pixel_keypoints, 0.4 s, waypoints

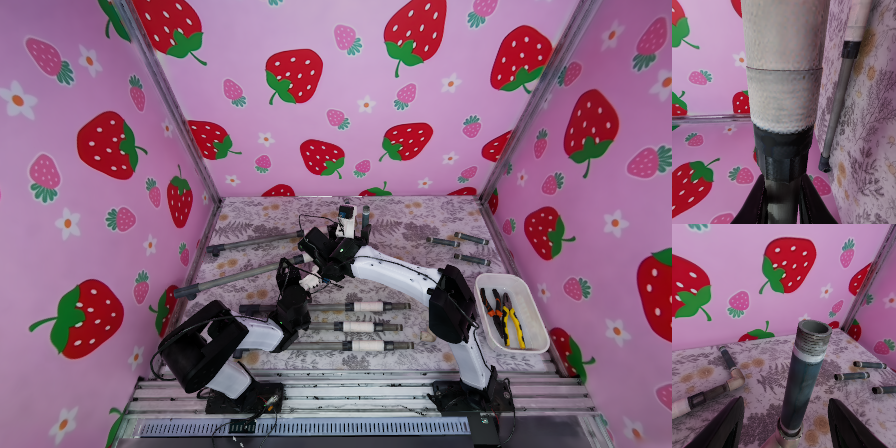R 66 6 842, 45 -55 70, 89 21 -40, 63. L -155 122 863, -33 -68 66, 2 69 72, 22. Camera 894, -2 -64 -77

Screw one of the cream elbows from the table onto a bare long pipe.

R549555378533523414566523432 L460572521455550540454542566
